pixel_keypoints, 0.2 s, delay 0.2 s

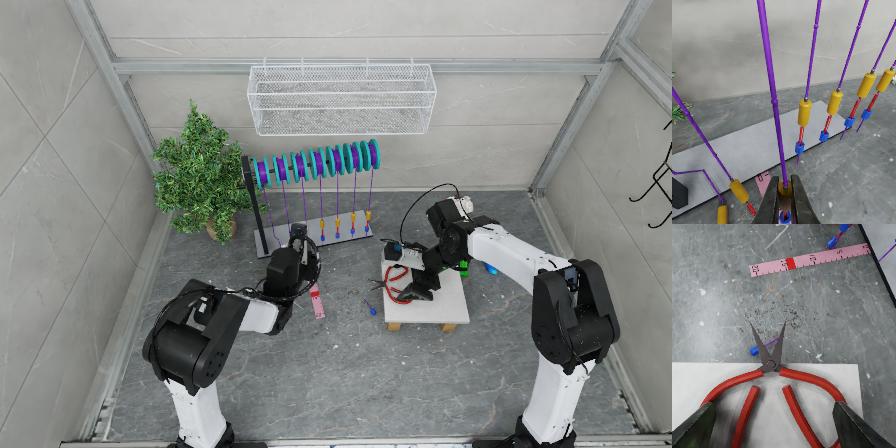R 151 136 915, -62 50 60, 1 -77 64, 83. L -70 54 961, 24 -53 81, 97 19 -16, 11. Camera 895, 0 -64 -77

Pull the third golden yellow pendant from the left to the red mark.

R602551500565616497561556502 L455608459480558460470555460
